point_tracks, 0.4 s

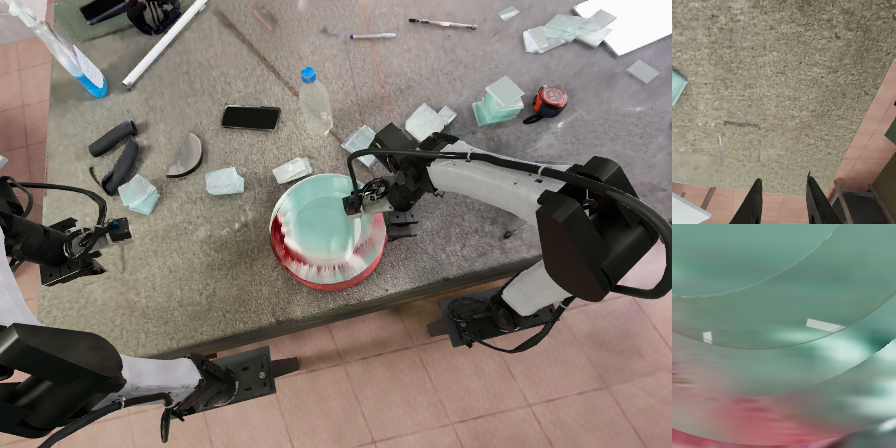R 108 -12 763, -21 41 89, -18 -91 37, 91. L -447 72 649, 9 34 94, 40 85 -34, 29. Camera 776, -9 -34 -94
0: (406.9, 191.6, 0.657)
1: (391.4, 241.9, 0.742)
2: (379.4, 196.1, 0.784)
10: (39.6, 244.4, 0.536)
11: (98.7, 274.3, 0.640)
12: (94.5, 251.1, 0.657)

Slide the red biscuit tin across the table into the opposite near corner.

0: (381.4, 194.5, 0.643)
1: (364.1, 246.6, 0.723)
2: (351.2, 200.4, 0.765)
10: (39.6, 244.4, 0.536)
11: (98.8, 274.0, 0.641)
12: (94.6, 251.3, 0.657)
